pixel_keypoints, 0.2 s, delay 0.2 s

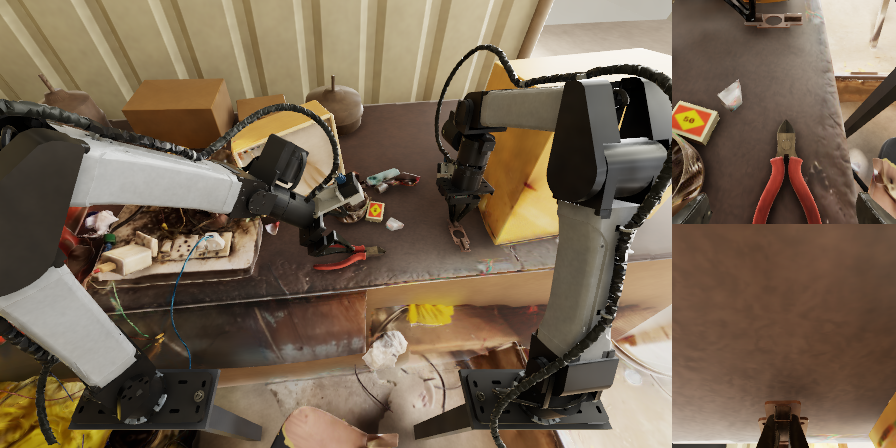R 272 -16 678, 2 78 63, 99 -8 7, 8. L 18 12 589, 78 33 53, 10 77 -63, 87. Camera 557, 0 -62 -78

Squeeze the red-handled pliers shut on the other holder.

R631425511613495510621493509 L458477500513544496506477503
